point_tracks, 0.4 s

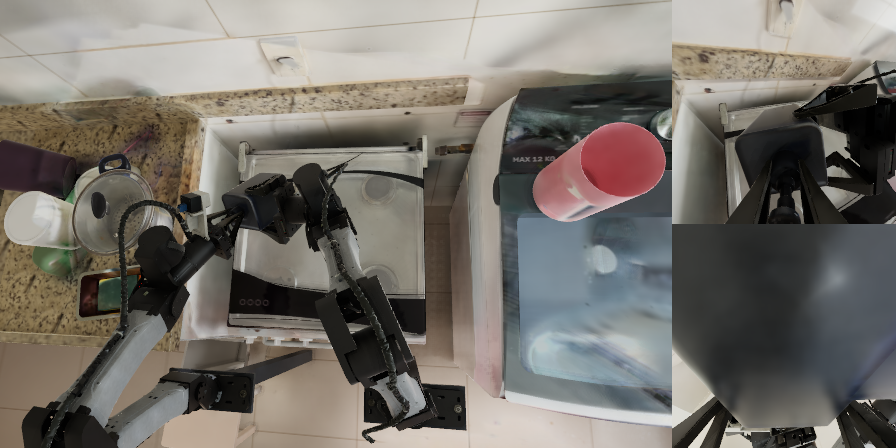R -171 -31 868, -89 -1 45, 22 86 46, 92. L -219 -18 855, 51 -65 56, 84 26 -47, 28. Camera 937, -16 -23 -96
0: (304.8, 209.7, 0.814)
1: (249.2, 186.5, 0.842)
2: (265.1, 231.8, 0.894)
10: (194.1, 254.1, 0.787)
11: (242.2, 218.2, 0.844)
12: (225.9, 212.7, 0.866)

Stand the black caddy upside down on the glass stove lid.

0: (304.8, 208.4, 0.820)
1: (252.1, 191.7, 0.856)
2: (263.2, 224.0, 0.893)
10: (194.2, 254.2, 0.788)
11: (237.4, 216.7, 0.851)
12: (230.7, 214.4, 0.860)
